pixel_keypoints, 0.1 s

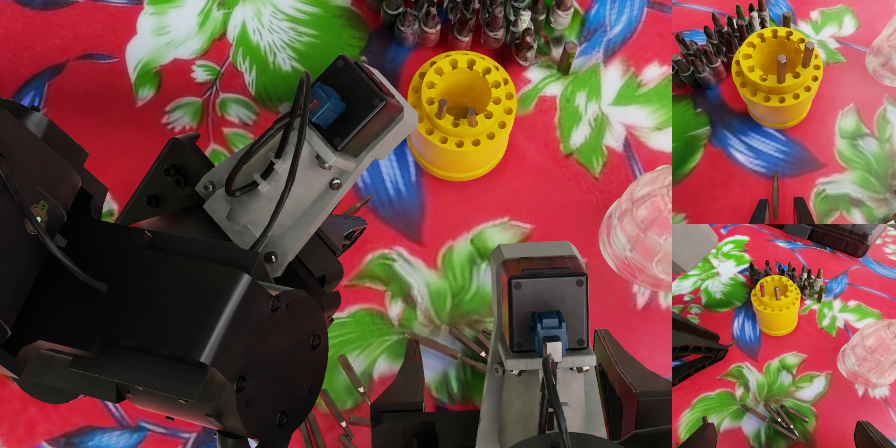R 74 59 793, -4 -62 78, 100 -5 1, 78. L -1 0 863, 58 -22 78, 64 72 -27, 15. Camera 833, 0 -34 -94

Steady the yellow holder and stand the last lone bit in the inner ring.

R708924500564714500782699500 L326596510515549511462457511
